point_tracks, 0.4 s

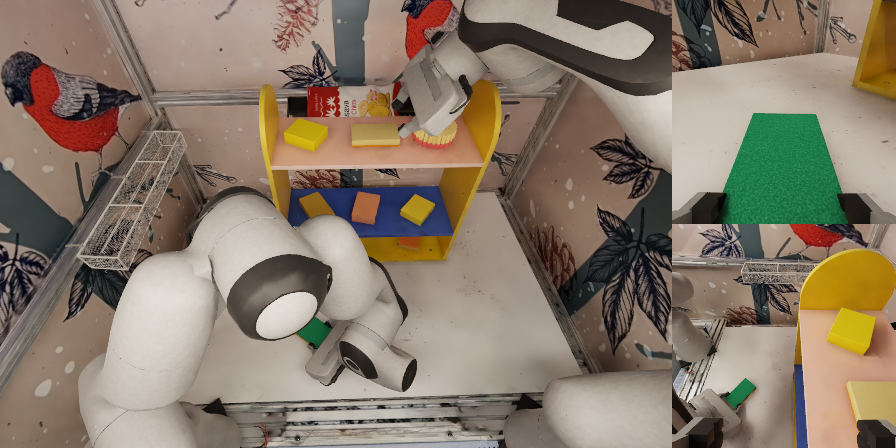R 124 -204 623, -63 51 59, -2 -77 64, 76. L -42 302 887, -70 -5 71, 58 -63 52, 60. Camera 894, -1 -64 -77
0: (454.1, 66.6, 0.552)
1: (404.9, 131.2, 0.592)
2: (397.4, 103.2, 0.653)
10: (353.2, 350.1, 0.801)
11: (329.4, 323.9, 0.908)
12: (311.5, 347.8, 0.866)

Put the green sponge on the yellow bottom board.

0: (454.1, 66.8, 0.552)
1: (405.0, 131.7, 0.591)
2: (397.3, 103.0, 0.654)
10: (353.4, 347.1, 0.788)
11: (328.5, 322.1, 0.893)
12: (312.2, 343.3, 0.856)
